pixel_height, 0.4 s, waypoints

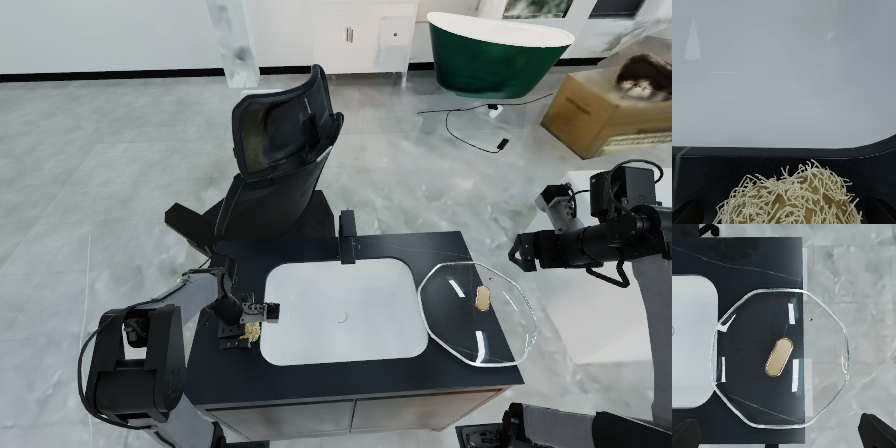R 393 495 359, -4 87 50, 100 1 7, 92. L -233 793 333, 21 98 2, 7 0 -100, 92. Camera 808, 0 75 66, 100 0 0

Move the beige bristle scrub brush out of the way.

L249328018499501500500
